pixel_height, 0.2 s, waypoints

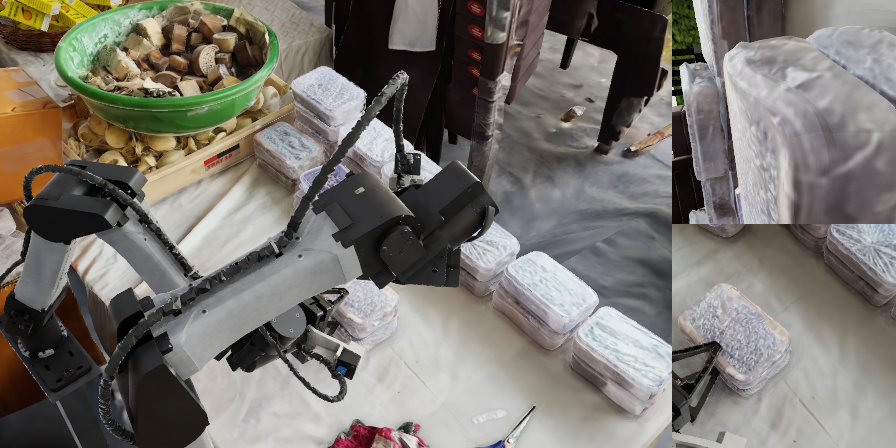R 78 599 588, 7 71 70, 99 0 -10, 93. L 0 840 699, 68 30 67, -24 95 -19, 66. Camera 917, 0 68 73, 100 0 0

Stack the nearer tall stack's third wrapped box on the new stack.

R400254318500500500501 L324308096500499500501
